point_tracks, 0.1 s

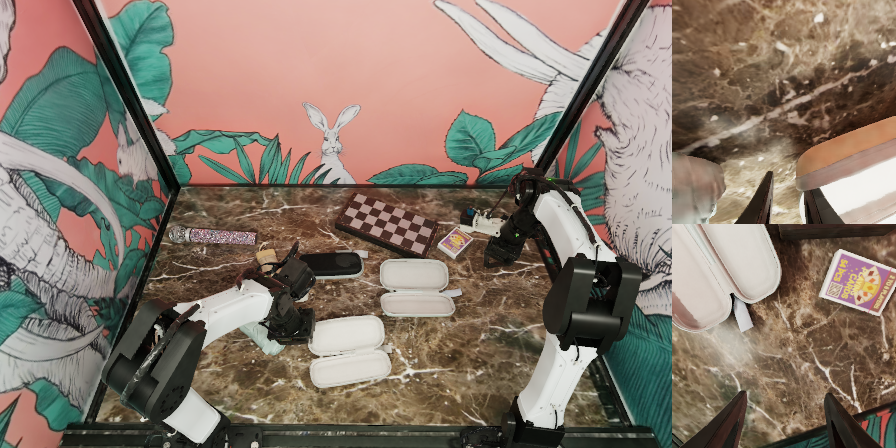R 378 75 917, -14 56 82, 51 -67 54, 60. L -74 271 885, 27 62 74, 96 -13 -24, 23. Camera 895, 0 -63 -78
0: (518.3, 227.7, 0.819)
1: (487.1, 266.8, 0.895)
2: (496.5, 243.2, 0.939)
10: (285.7, 317.0, 0.797)
11: (313.2, 339.0, 0.880)
12: (295.9, 339.9, 0.891)

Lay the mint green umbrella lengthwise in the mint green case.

0: (518.4, 227.7, 0.819)
1: (487.2, 266.7, 0.895)
2: (496.6, 243.3, 0.938)
10: (285.0, 316.6, 0.795)
11: (312.9, 338.6, 0.878)
12: (295.3, 339.7, 0.889)
